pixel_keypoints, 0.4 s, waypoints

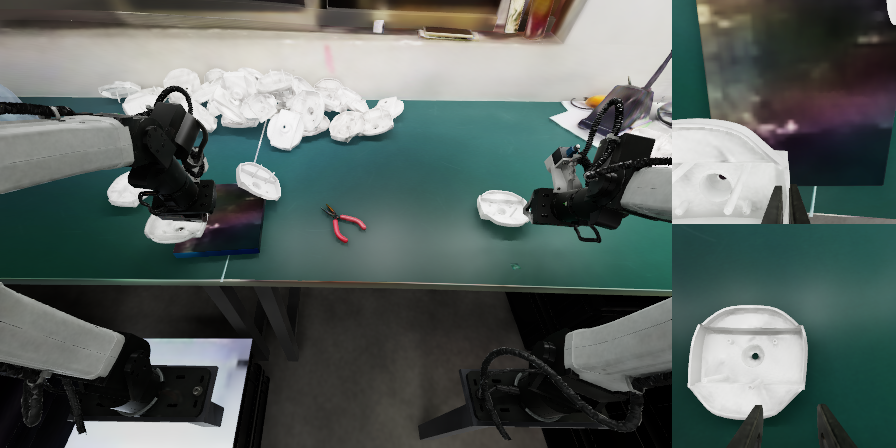R 428 -28 645, 5 3 100, 100 8 -5, 37. L -273 -14 615, -4 40 91, 100 -4 6, 5. Camera 563, 0 -62 -79

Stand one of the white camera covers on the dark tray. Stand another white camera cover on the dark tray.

R750467503692472503722476501 L346448523376491519366492519
